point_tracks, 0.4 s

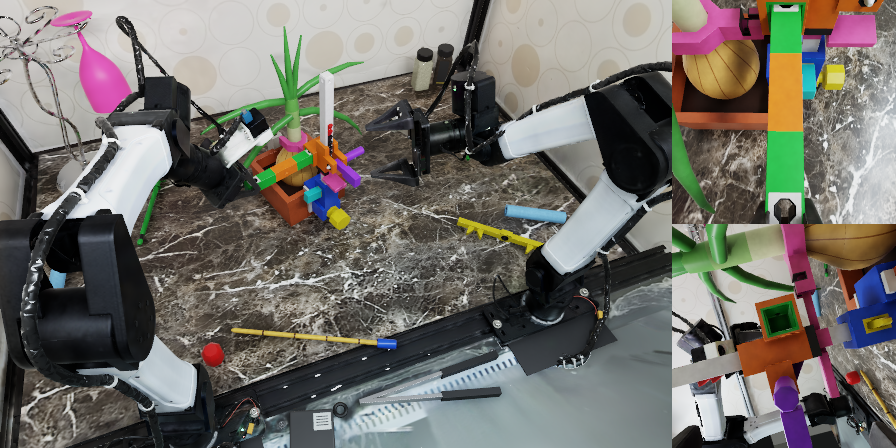R 70 -129 796, -98 19 0, 15 74 65, 94. L -146 -64 756, 49 16 86, 62 63 -47, 18. Camera 730, 0 -62 -78
0: (443.0, 137.4, 0.795)
1: (372.8, 121.7, 0.758)
2: (378.8, 177.1, 0.833)
10: (194.5, 166.1, 0.653)
11: (254.9, 192.4, 0.747)
12: (243.0, 179.0, 0.765)

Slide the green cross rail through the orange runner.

0: (443.0, 137.3, 0.795)
1: (372.8, 121.6, 0.758)
2: (378.8, 177.1, 0.833)
10: (202.3, 161.8, 0.658)
11: (258.7, 184.9, 0.756)
12: (252.3, 178.0, 0.765)
